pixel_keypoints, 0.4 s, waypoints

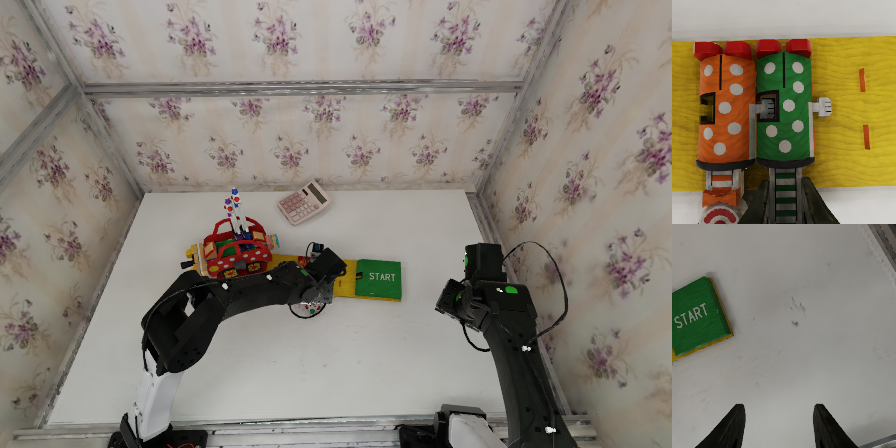R 261 182 786, 4 27 96, 87 46 -16, 50. L -56 177 965, 5 18 98, 99 11 -7, 22. Camera 878, 1 -65 -76

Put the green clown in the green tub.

R636619500603611501634636499 L474594489483595491476593490
